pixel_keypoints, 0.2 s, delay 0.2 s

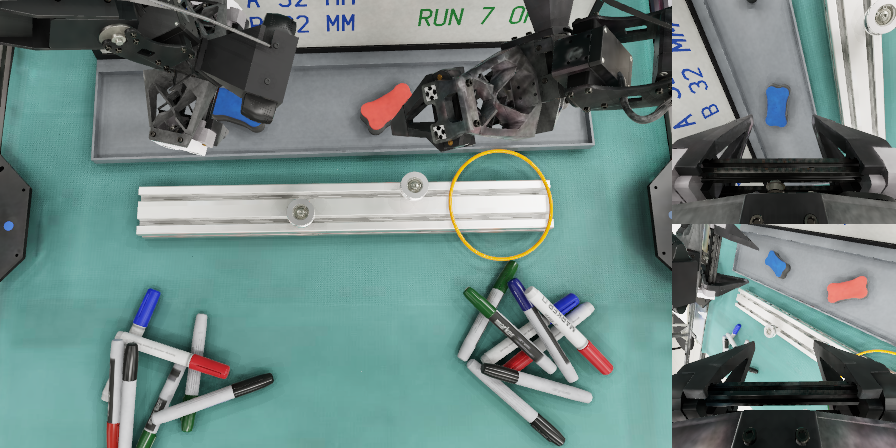R 84 -98 511, -64 5 76, 73 -26 63, 66. L -118 -139 609, 24 10 97, -24 97 -4, 66. Camera 681, -1 -20 -98

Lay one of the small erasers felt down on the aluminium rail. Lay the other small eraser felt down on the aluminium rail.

R670264526537311553607328531 L350223519382352515404244521
